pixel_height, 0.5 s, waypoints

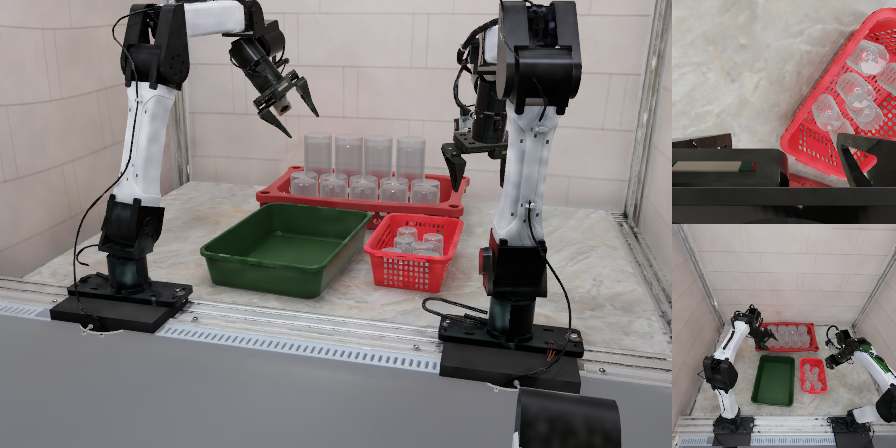R 260 315 1130, -3 98 19, -97 2 -24, 92. L -70 234 1286, 62 77 -13, -78 58 -25, 66. Camera 489, 0 33 94, 100 0 0

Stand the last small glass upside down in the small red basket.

R488185170496500503501 L301122255500500500501
